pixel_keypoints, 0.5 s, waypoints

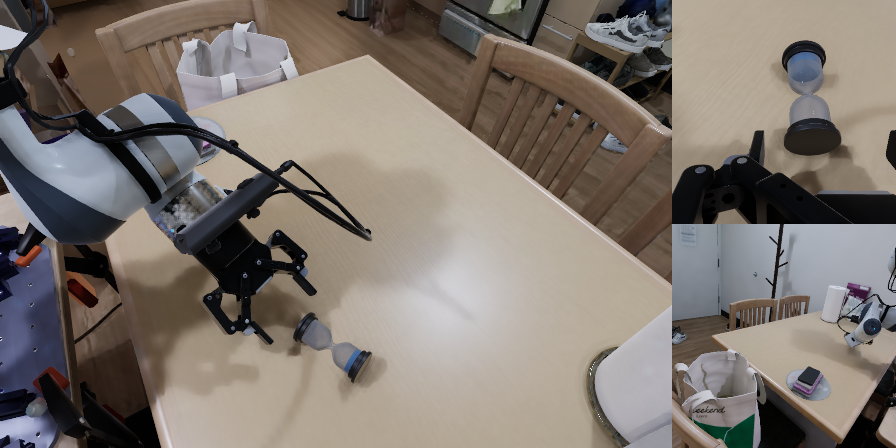R -58 129 523, 67 74 11, -60 62 -51, 88. Camera 533, -1 -63 -78

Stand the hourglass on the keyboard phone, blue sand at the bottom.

R412565524493616522447700529
